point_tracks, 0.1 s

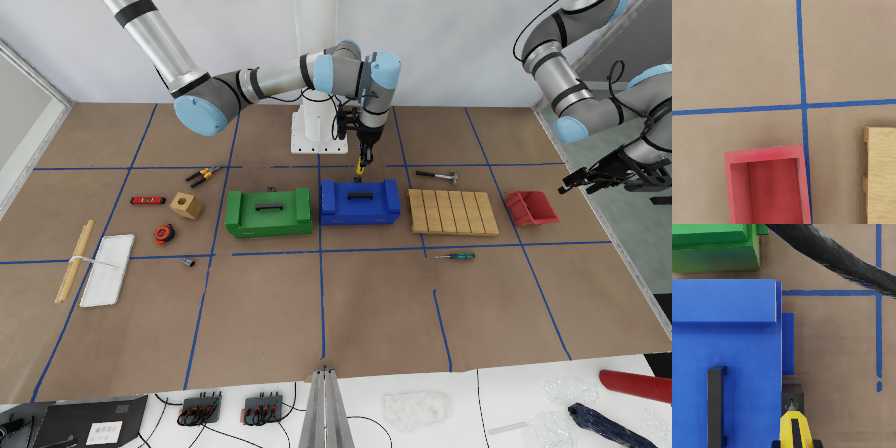R 92 -217 769, -5 41 91, -4 -91 41, 25. L 759 -101 714, -1 45 89, -100 -1 -1, 88. Camera 807, 5 -42 -91
0: (368.8, 133.8, 0.660)
1: (363.2, 166.2, 0.760)
2: (362.0, 155.9, 0.778)
10: (615.8, 167.0, 0.607)
11: (556.7, 192.2, 0.713)
12: (590.0, 192.5, 0.714)

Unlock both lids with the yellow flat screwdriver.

0: (368.3, 134.3, 0.662)
1: (362.3, 163.7, 0.767)
2: (361.7, 159.0, 0.775)
